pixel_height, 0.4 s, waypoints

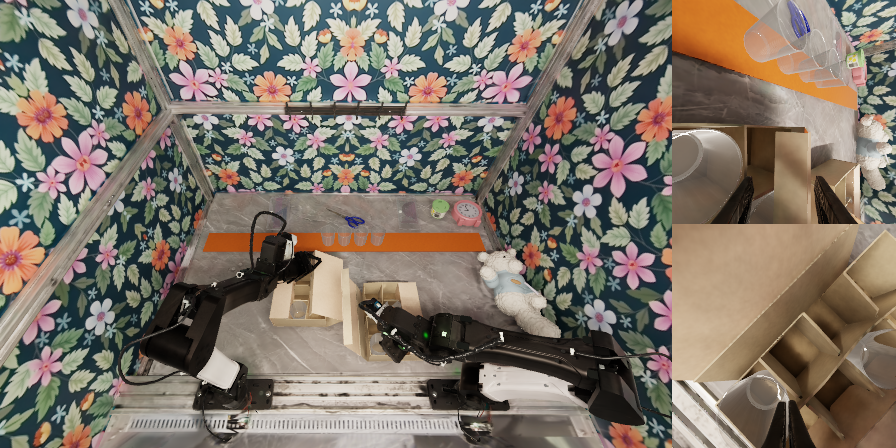R 133 784 248, -31 89 34, 70 -3 72, 3. L -70 785 471, 65 57 51, 65 -76 2, 44. Camera 883, 0 78 63, 100 0 0

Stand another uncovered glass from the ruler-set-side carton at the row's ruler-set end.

R388321197500498505497 L314264097501499500501
